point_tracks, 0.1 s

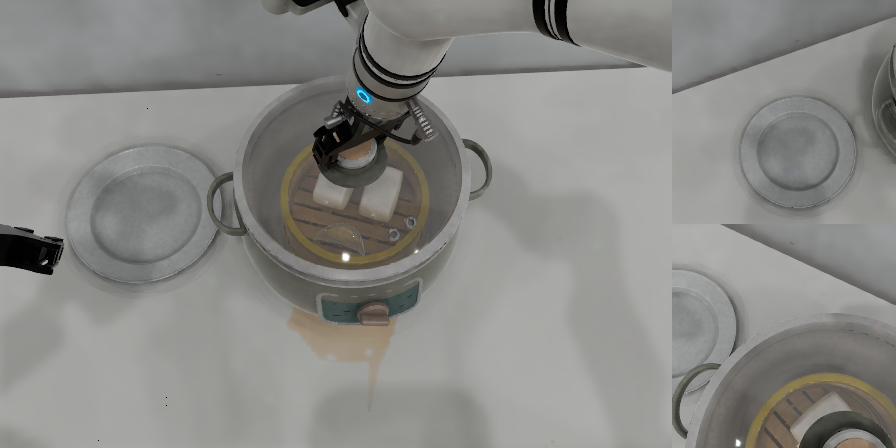R 17 -78 690, -13 21 97, 87 -45 22, 48. L -249 16 588, 5 4 100, 96 29 -6, 19. Camera 796, 0 -44 -90
0: (377.0, 95.4, 0.574)
1: (323.2, 158.3, 0.682)
2: (383.6, 128.8, 0.697)
10: (-50.9, 240.7, 0.468)
11: (57.1, 250.5, 0.587)
12: (12.7, 236.8, 0.589)

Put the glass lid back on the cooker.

0: (377.2, 97.2, 0.576)
1: (343.8, 149.4, 0.690)
2: (363.8, 139.6, 0.695)
10: (-51.0, 240.4, 0.468)
11: (56.9, 250.4, 0.587)
12: (12.9, 236.8, 0.589)
